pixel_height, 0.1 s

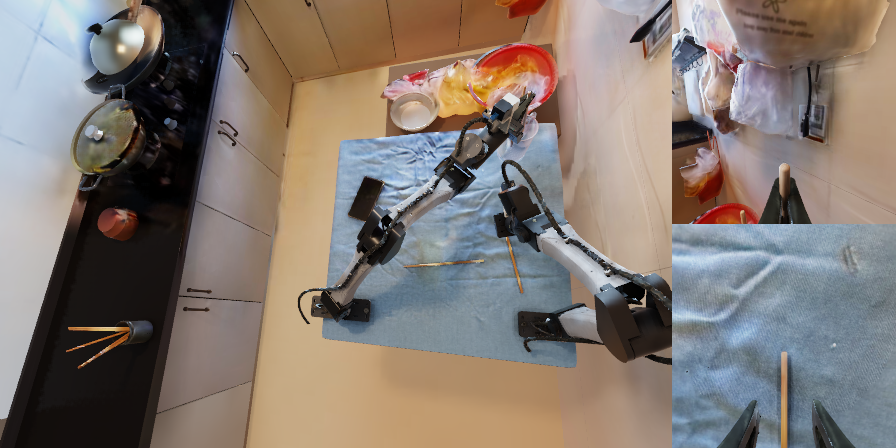R 217 1006 269, -4 94 35, 99 0 11, 39. L 241 729 483, 73 -32 60, 64 0 -77, 5. Camera 1060, -28 92 28, 96 29 0

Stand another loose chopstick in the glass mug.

R506220043500500500501 L524109286501499498495
